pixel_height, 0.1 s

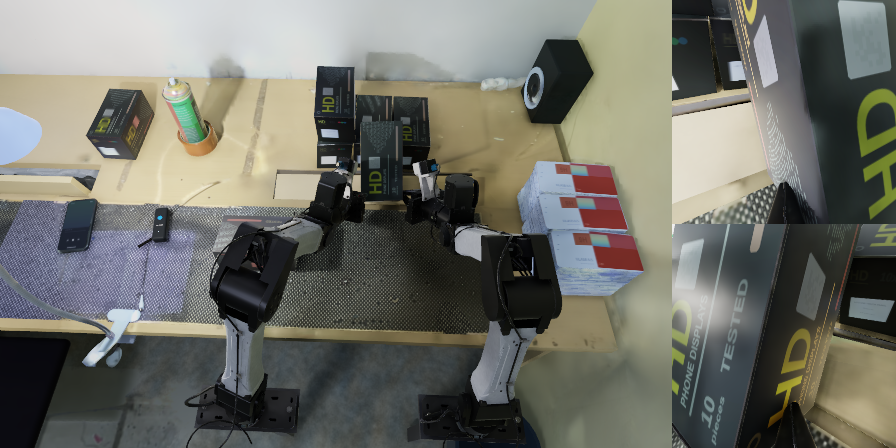R 160 865 573, -54 46 71, 84 28 46, 0. L 47 868 572, 47 54 69, 88 -26 -40, 0. Camera 950, -1 87 49, 100 1 0

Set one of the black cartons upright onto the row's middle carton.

R391169175513487509500 L377168180508522489500
